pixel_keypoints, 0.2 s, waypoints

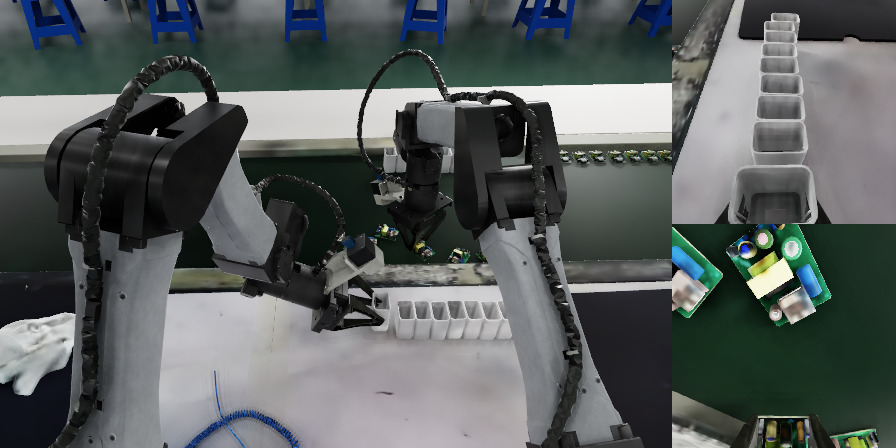R 149 32 820, 3 78 62, 79 -40 46, 29. L 58 129 662, 90 35 25, -2 61 -79, 35. Camera 573, -1 -76 -65

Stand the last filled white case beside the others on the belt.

R594399424567486445584473446 L454556504529612499530575491
